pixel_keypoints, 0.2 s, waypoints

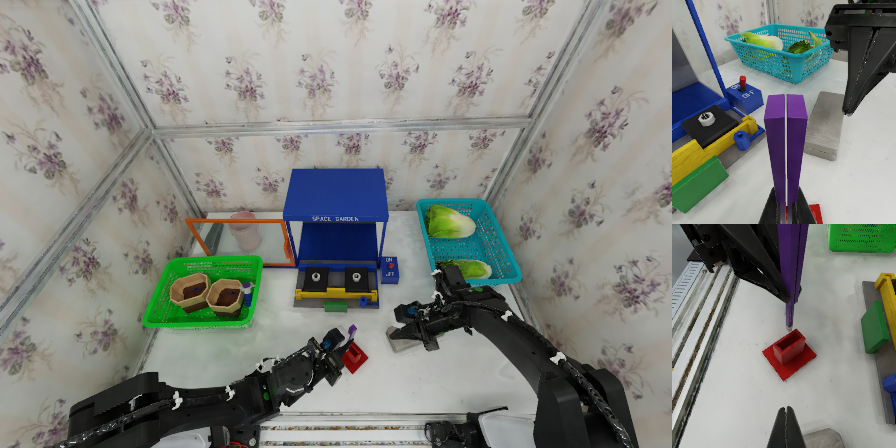R 147 275 709, -80 45 40, -9 -74 66, 0. L 27 286 704, 73 -32 60, 65 60 -46, 9. Camera 860, -3 -66 -75

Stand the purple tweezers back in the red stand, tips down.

R605643500560672500558660500 L473724503513678499508668494
